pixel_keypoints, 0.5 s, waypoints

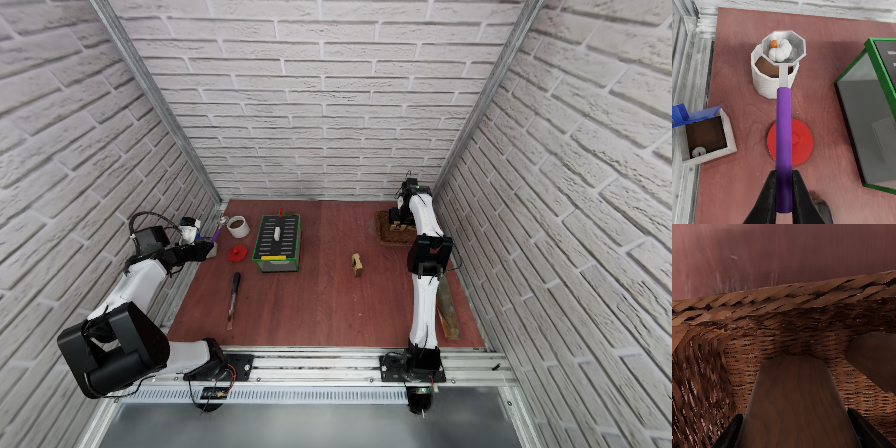R 290 -2 948, 0 43 90, 100 8 -4, 72. L -476 81 769, 16 -15 98, 99 -2 -16, 12. Camera 810, 1 -62 -78

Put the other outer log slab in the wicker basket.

R570480499549498500574501499 L347544523379531519374531518
